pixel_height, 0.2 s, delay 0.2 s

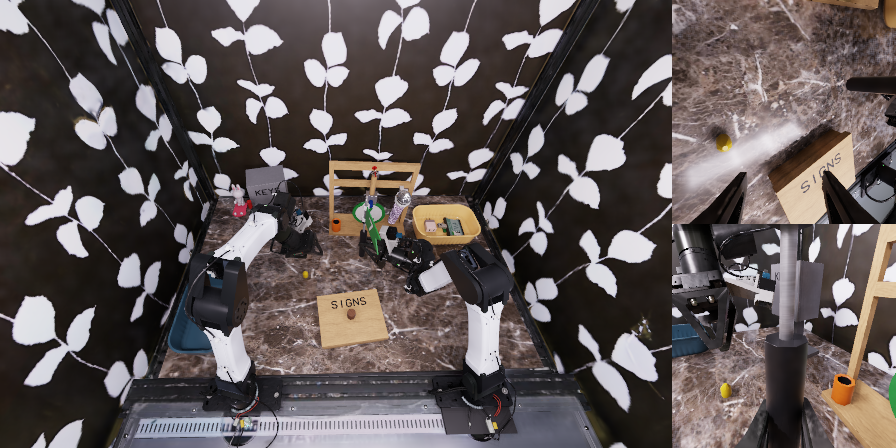R 101 730 535, -91 -7 41, 41 0 91, 22. L -67 739 497, 51 85 9, 85 -50 -16, 58. Camera 873, 1 77 64, 100 -1 0

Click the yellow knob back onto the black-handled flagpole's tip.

R364243143500500500487 L300267060499522572499
